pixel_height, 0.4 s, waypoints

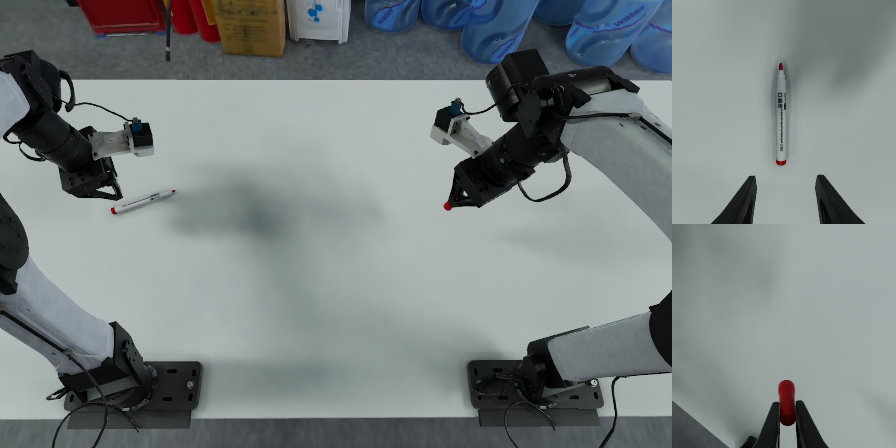R 196 573 340, -32 95 4, 79 25 56, 13. L -381 627 397, 13 99 6, 40 1 -92, 45. Camera 715, 1 89 46, 100 -1 0

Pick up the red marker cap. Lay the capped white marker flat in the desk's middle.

R458198141500500500487 L137199017498500500493
